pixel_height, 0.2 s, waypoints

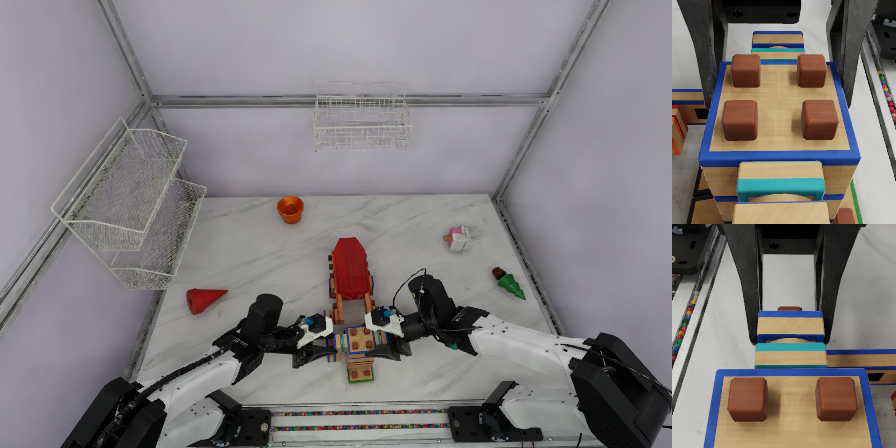R 78 759 287, -87 49 -8, -9 0 100, 63. L -6 766 280, 92 39 7, 8 -1 -100, 31. Camera 878, 0 76 65, 100 0 0

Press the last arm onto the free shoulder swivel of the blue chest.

R368340119500500500465 L332344111500500500469
